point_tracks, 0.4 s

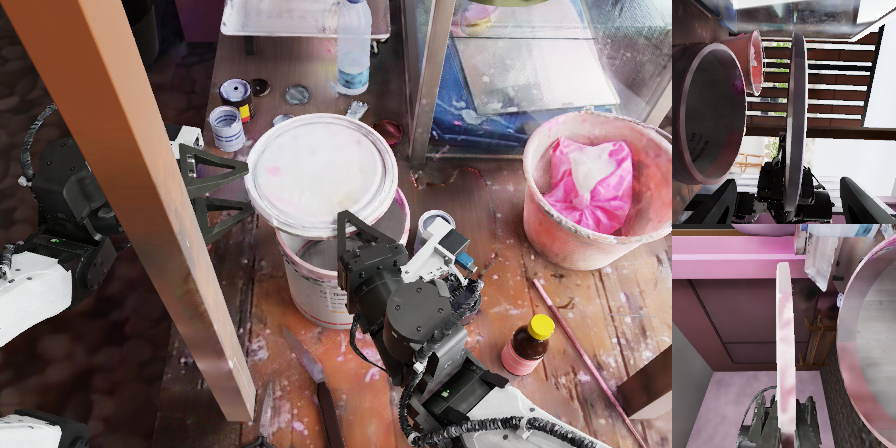R 12 -1 697, -36 -78 52, 1 55 83, 7. L -113 -40 724, 98 -17 13, 1 -58 -81, 72. Camera 865, 0 -54 -84
0: (389.3, 311.3, 0.635)
1: (346.8, 216.1, 0.686)
2: (346.7, 229.2, 0.709)
10: (139.4, 206.8, 0.708)
11: (237.1, 164.8, 0.687)
12: (246.0, 213.1, 0.762)

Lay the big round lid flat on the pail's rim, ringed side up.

0: (389.4, 311.3, 0.636)
1: (346.9, 217.8, 0.689)
2: (346.8, 227.4, 0.706)
10: (152.8, 202.9, 0.706)
11: (249.8, 157.1, 0.685)
12: (258.5, 204.7, 0.762)
